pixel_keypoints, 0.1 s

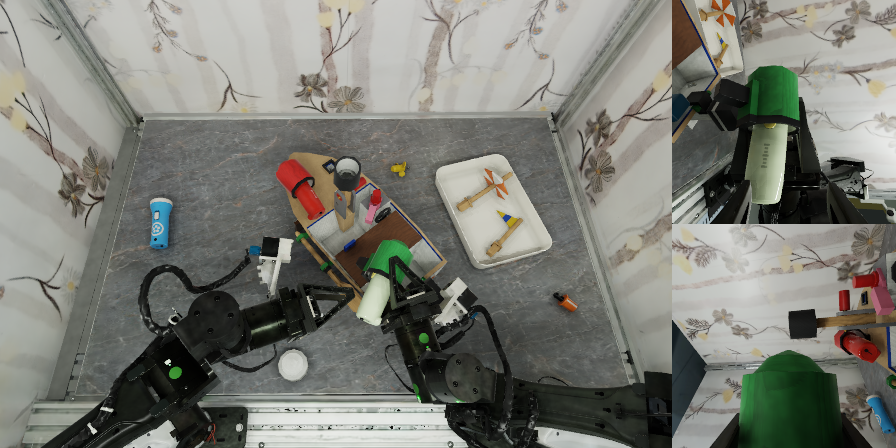R 85 73 638, -29 -90 33, -16 39 91, 56. L 8 110 590, 93 -26 27, 18 -33 -93, 53. Camera 858, 0 -45 -89

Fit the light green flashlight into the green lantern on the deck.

R581682500557564530550574472 L420661510506624509496634513
